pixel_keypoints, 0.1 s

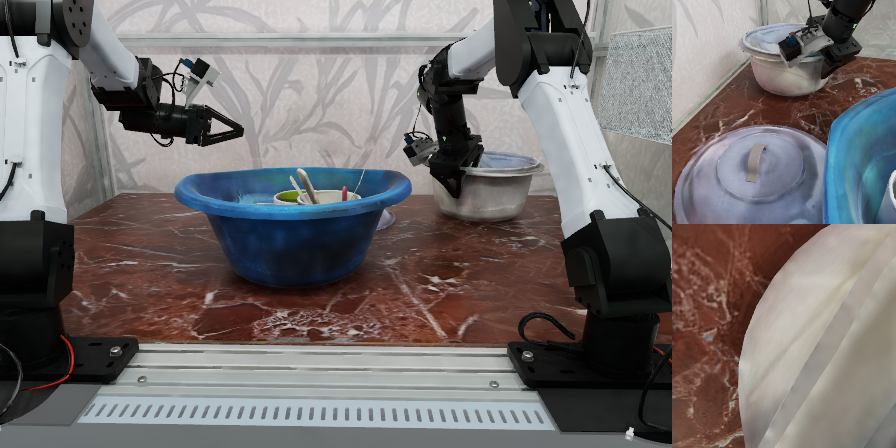R 254 -80 971, 30 75 59, 59 -63 50, 52. L -185 -176 895, 95 9 28, 25 29 -92, 46. Camera 303, 0 -95 -31

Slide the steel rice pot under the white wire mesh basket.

R614369504614463501631429505 L334345500403362497401357503
